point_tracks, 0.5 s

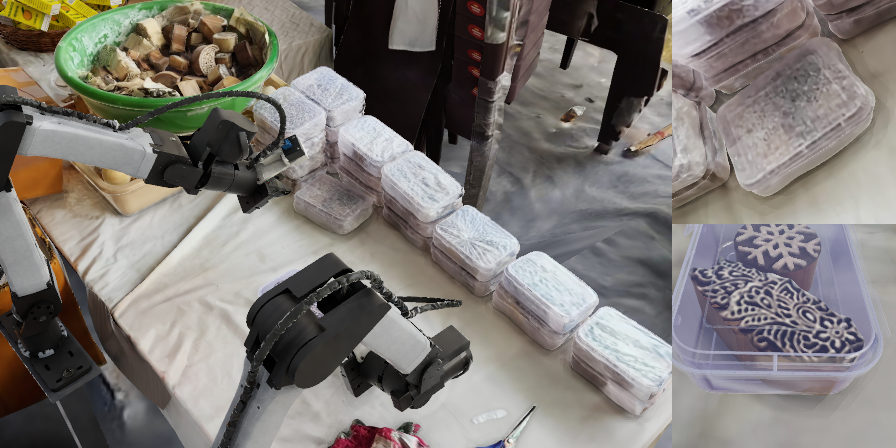R 11 195 1095, -54 -18 82, 78 -47 41, 0. L -95 -69 1187, 59 6 80, 36 87 -33, 26. Camera 917, 0 -73 -68
0: (388.0, 371.3, 0.997)
1: (338.2, 348.1, 1.091)
2: (347.8, 341.4, 1.099)
10: (232.4, 176.1, 1.091)
11: (286.0, 195.5, 1.180)
12: (277.4, 173.3, 1.195)

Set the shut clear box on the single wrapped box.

0: (382.9, 376.1, 1.008)
1: (331.1, 351.3, 1.098)
2: (340.6, 344.9, 1.107)
10: (232.4, 176.1, 1.091)
11: (286.0, 195.6, 1.180)
12: (277.4, 173.2, 1.195)
